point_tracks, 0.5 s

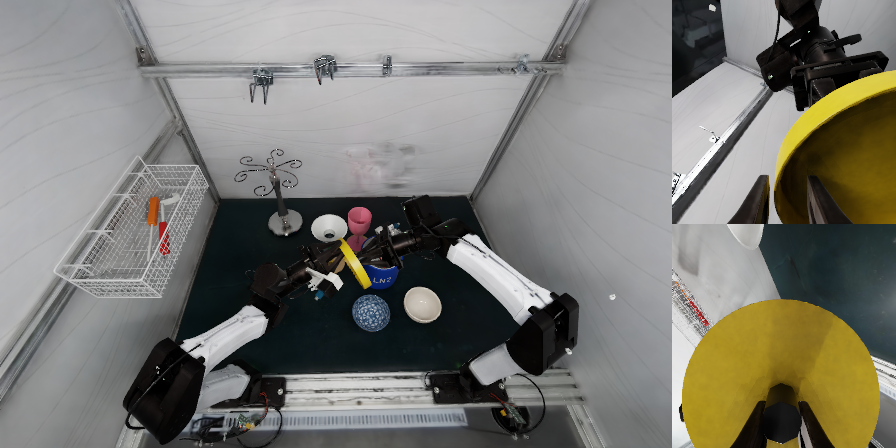R 74 88 727, -88 35 31, 45 80 40, 23. L 9 63 691, 85 -52 9, 39 74 55, 27. Camera 888, 0 -64 -77
0: (407.5, 242.5, 0.689)
1: (360.5, 251.0, 0.718)
2: (367.3, 263.2, 0.735)
10: (298.8, 274.3, 0.680)
11: (343.2, 255.1, 0.704)
12: (335.9, 242.3, 0.678)

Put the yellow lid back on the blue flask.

0: (408.3, 236.4, 0.679)
1: (363.7, 250.4, 0.721)
2: (370.2, 257.9, 0.736)
10: (280.1, 276.0, 0.665)
11: (322.1, 259.1, 0.729)
12: (318.5, 245.0, 0.702)
